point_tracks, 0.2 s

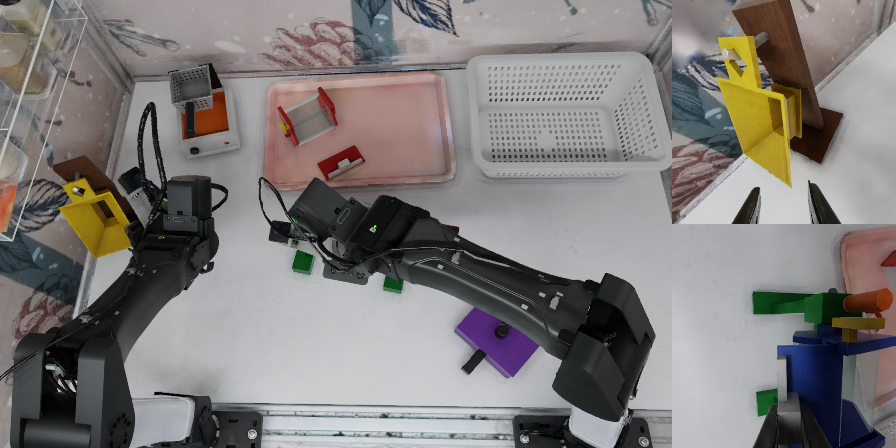R 9 37 792, -15 7 99, 19 -98 10, 14. L -340 1 866, -74 -16 65, 61 -56 56, 32. Camera 905, -8 -40 -91
0: (356.0, 245.4, 0.674)
1: (339.4, 258.1, 0.790)
2: (343.4, 237.2, 0.794)
10: (176.7, 237.0, 0.788)
11: (151.6, 216.3, 0.880)
12: (126.8, 233.0, 0.851)

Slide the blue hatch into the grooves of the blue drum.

0: (358.8, 233.4, 0.682)
1: (343.5, 241.1, 0.800)
2: (345.8, 228.8, 0.801)
10: (176.6, 237.0, 0.787)
11: (151.7, 216.1, 0.880)
12: (126.6, 233.0, 0.851)
